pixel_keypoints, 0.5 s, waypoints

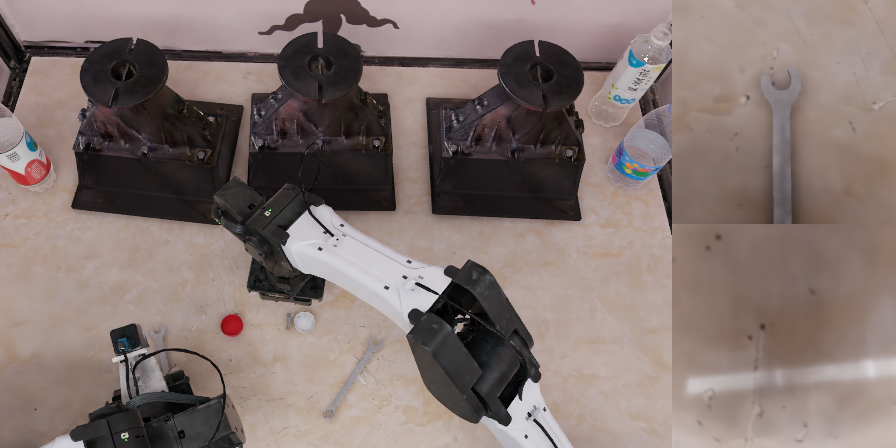R -66 100 883, -4 43 90, 99 13 -2, 22. L -230 206 795, -21 -23 95, 95 -28 14, 36. Camera 873, 2 -43 -90

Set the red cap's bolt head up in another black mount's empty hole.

R449584510441624508465628508 L330812588353715569311736568
